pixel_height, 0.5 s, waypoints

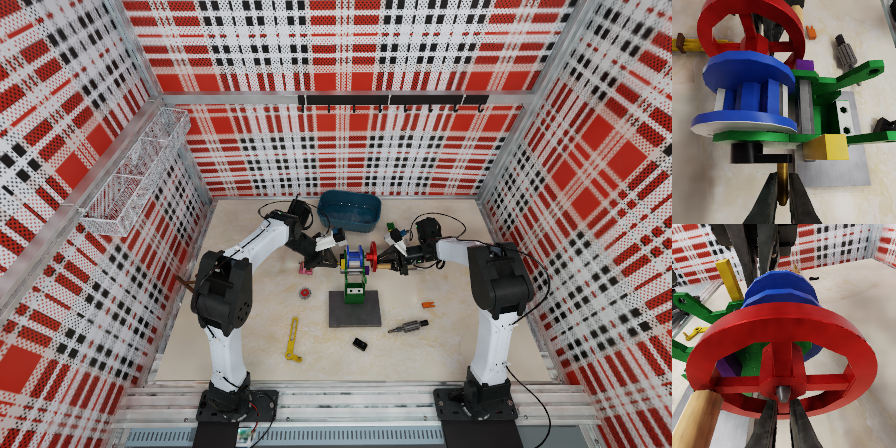R 129 790 502, -97 25 -6, -2 16 99, 8. L -8 757 478, 72 69 -5, 3 -10 -99, 8. Camera 895, 0 77 64, 100 0 0

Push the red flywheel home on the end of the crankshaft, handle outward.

R373262105501499499492 L338262144503504496492
